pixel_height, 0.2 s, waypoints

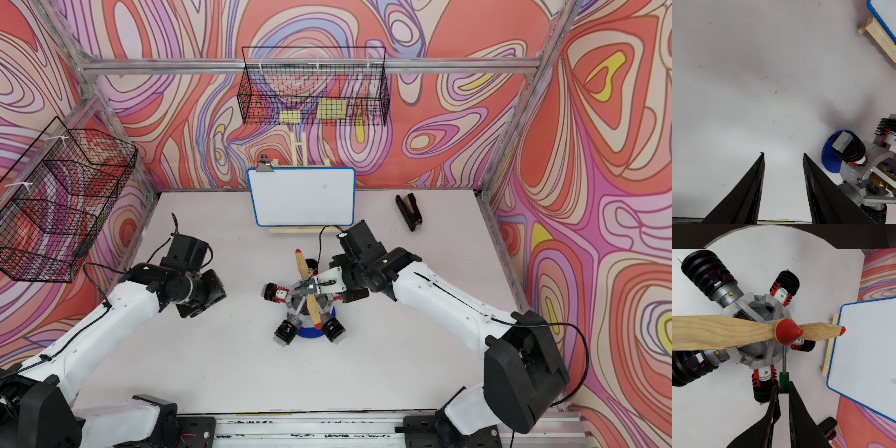R -8 713 419, -47 81 36, -23 -50 83, 9. L -291 754 393, 10 93 36, 85 -27 46, 37. Camera 881, 0 77 64, 100 0 0

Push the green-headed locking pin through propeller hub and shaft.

R333280168499500501491 L215297127500500500499
